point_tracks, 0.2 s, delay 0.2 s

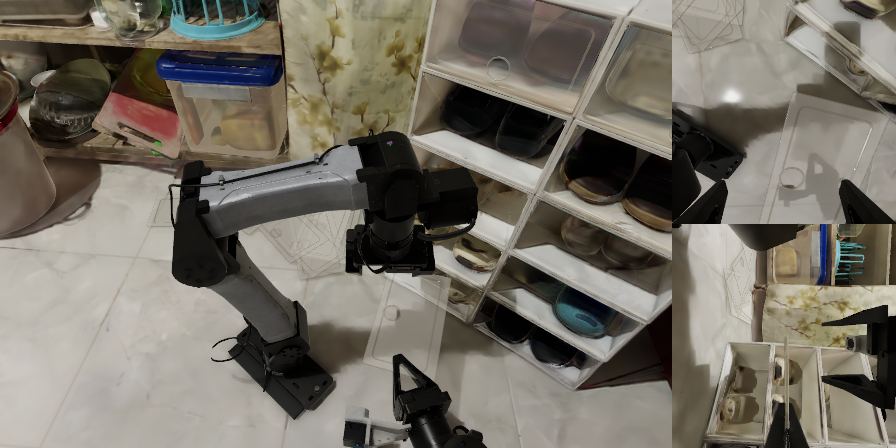R 97 211 652, -29 -69 67, -2 -69 -72, 2. L 82 73 688, 6 51 86, 100 1 -8, 82. Camera 786, 0 -67 -74
0: (435.0, 444.5, 0.572)
1: (399.4, 366.4, 0.660)
2: (400.6, 359.7, 0.644)
10: (391.3, 232.4, 0.586)
11: (419.7, 270.3, 0.685)
12: (355.7, 269.2, 0.692)

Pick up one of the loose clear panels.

0: (411.5, 424.0, 0.572)
1: (398.4, 350.3, 0.671)
2: (400.0, 342.7, 0.658)
10: (361.3, 203.1, 0.611)
11: (390.0, 229.5, 0.725)
12: (324.9, 240.4, 0.717)
